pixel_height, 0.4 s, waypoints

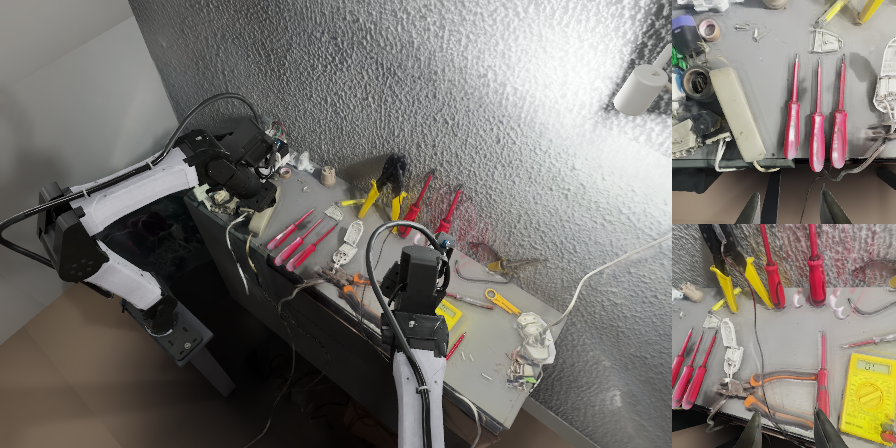R 140 764 378, 14 68 72, 86 27 -43, 29. L -154 794 576, 25 92 31, 78 0 -62, 33. Camera 986, 0 84 54, 100 0 0

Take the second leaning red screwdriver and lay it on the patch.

done
